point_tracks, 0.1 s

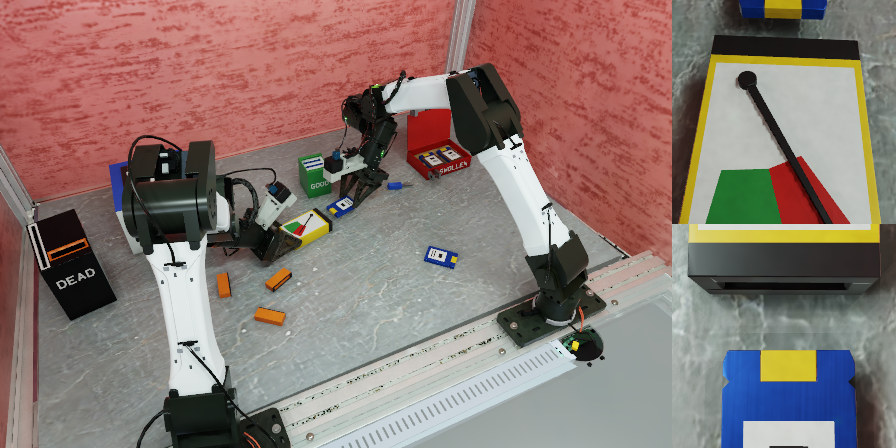R 32 -58 1064, -39 86 34, -63 -52 58, 42. L -103 25 991, 65 6 76, 62 53 -58, 60. Camera 701, -1 -74 -67
0: (372.0, 150.1, 1.023)
1: (359.1, 205.0, 1.047)
2: (341.4, 191.8, 1.082)
10: (241.5, 233.3, 0.901)
11: (298.2, 246.3, 0.968)
12: (276.9, 225.7, 1.014)

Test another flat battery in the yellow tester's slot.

0: (371.3, 150.4, 1.022)
1: (357.3, 204.7, 1.047)
2: (341.5, 192.9, 1.079)
10: (239.9, 233.7, 0.900)
11: (295.3, 245.6, 0.971)
12: (276.3, 227.8, 1.012)
